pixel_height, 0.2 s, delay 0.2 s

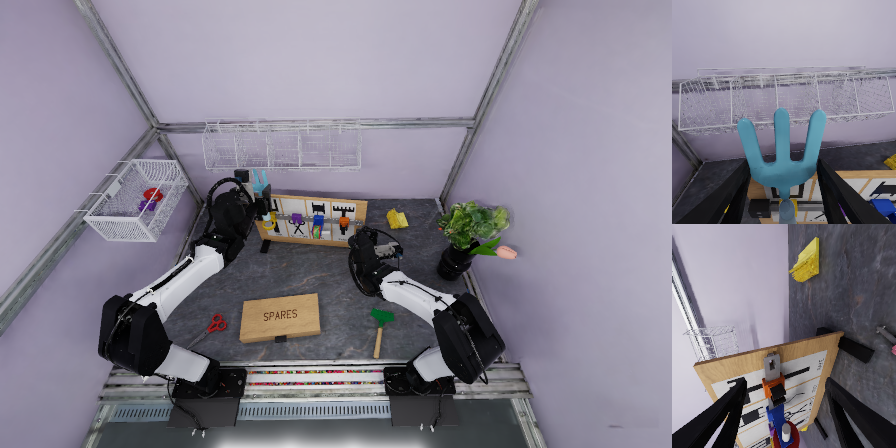R 94 705 519, 8 39 92, -3 92 -39, 78. L -247 544 596, 10 7 99, 99 3 -10, 65. Camera 886, -1 77 63, 100 1 0

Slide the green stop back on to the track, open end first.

R372248144452495502499 L258187341500500500493
